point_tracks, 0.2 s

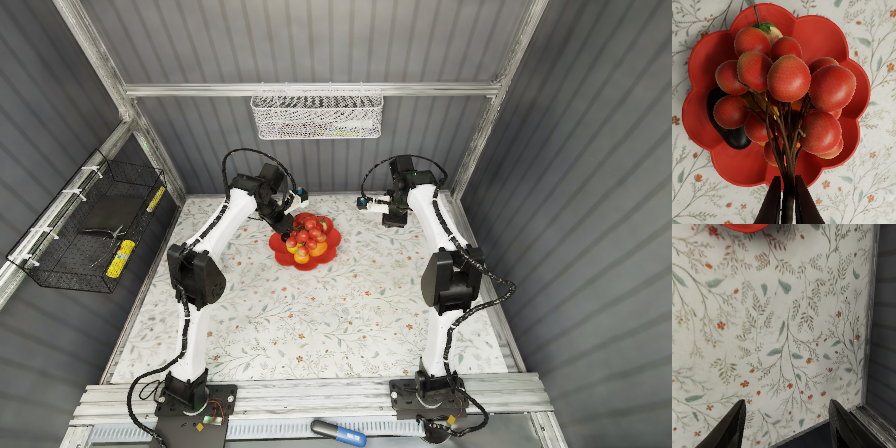R 165 -23 919, -12 31 94, 11 -94 32, 58. L -150 15 932, 31 46 83, 63 56 -54, 8. Camera 893, -1 -63 -78
0: (400.6, 202.4, 0.806)
1: (387.5, 228.4, 0.907)
2: (388.9, 205.4, 0.932)
10: (270.5, 210.3, 0.832)
11: (291.6, 231.3, 0.925)
12: (286.8, 226.3, 0.940)

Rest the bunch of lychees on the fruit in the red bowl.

0: (400.7, 202.4, 0.806)
1: (387.5, 228.6, 0.906)
2: (388.9, 205.2, 0.932)
10: (270.2, 210.1, 0.829)
11: (290.6, 230.3, 0.924)
12: (287.2, 226.7, 0.935)
